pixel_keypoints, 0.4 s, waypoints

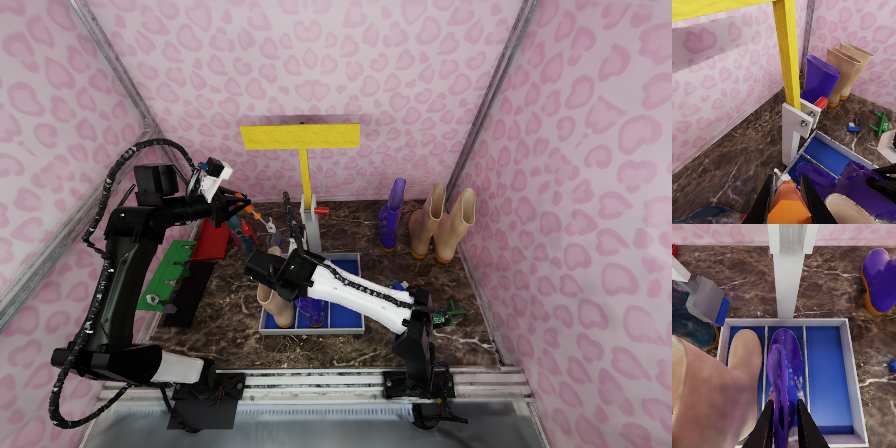R -89 116 718, 3 -6 100, 100 -1 -3, 18. L -234 -60 659, 74 -20 64, 61 60 -52, 20. Camera 889, -2 -63 -78

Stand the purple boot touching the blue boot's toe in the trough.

R463584506467565504474565505 L357476500410468508407462492
